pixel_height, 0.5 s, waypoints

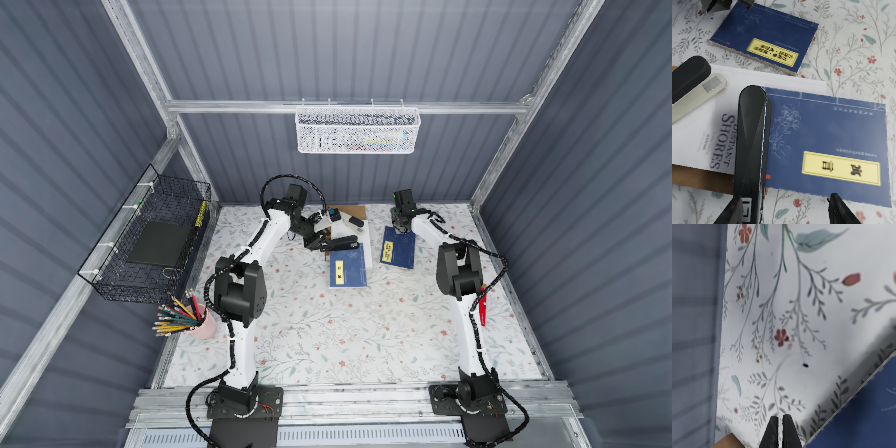R 250 863 721, 5 78 63, 20 61 -77, 0. L -26 741 533, 67 73 10, 17 -2 -99, 51. Camera 913, 0 78 63, 100 0 0

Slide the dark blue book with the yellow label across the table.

R401221040492521505500 L327240182500501498501
